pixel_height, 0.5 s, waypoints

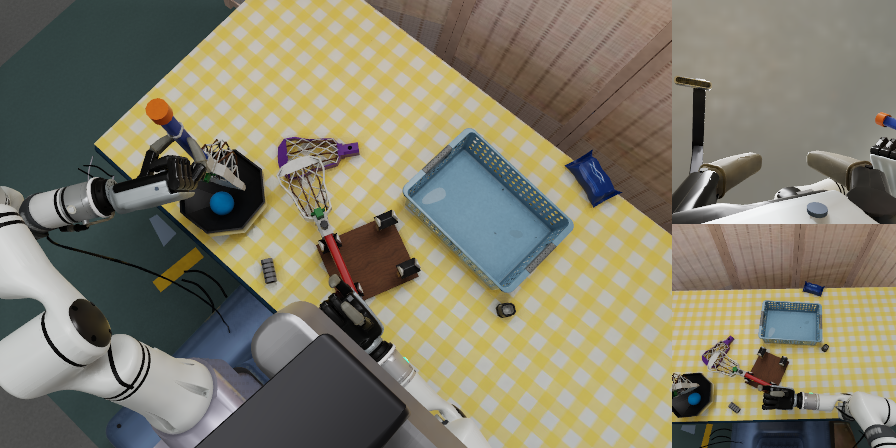R 6 862 85, -21 -93 29, -49 36 79, 33, tips -10 72 129, -9 129 136, -15 89 80, -33 88 75, -52 93 72. L -242 769 322, 29 -4 96, 96 -2 -29, 16, tips -7 80 127, -5 122 135, 5 90 80, 22 91 75, 41 97 72. Camera 1110, 0 97 23, 100 0 0

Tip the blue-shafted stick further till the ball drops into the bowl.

R339295248500500500505t500500500i500500500r500500500 L181148339507509499484t500500500i500500500
